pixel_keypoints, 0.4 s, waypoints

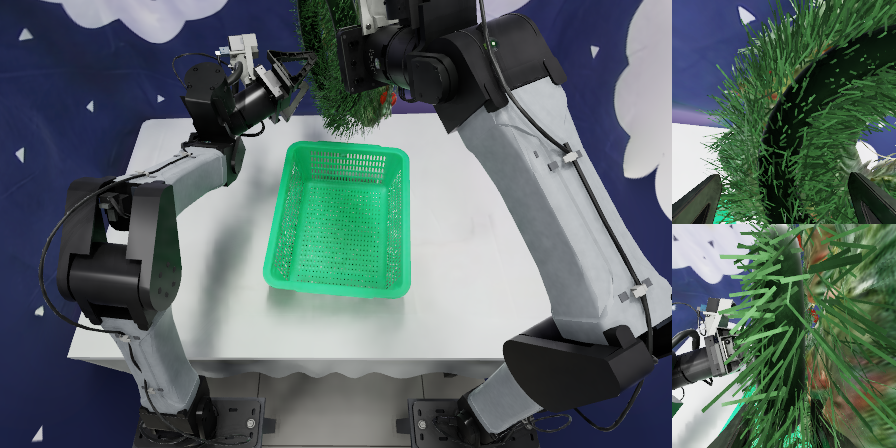R 28 -229 485, -32 -44 84, 93 -32 19, 41. L -53 -264 646, 77 -58 25, 21 -14 -97, 92. Camera 727, 0 -49 -87

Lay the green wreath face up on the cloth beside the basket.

R601239507541237512562225497 L388371473448287489441342493
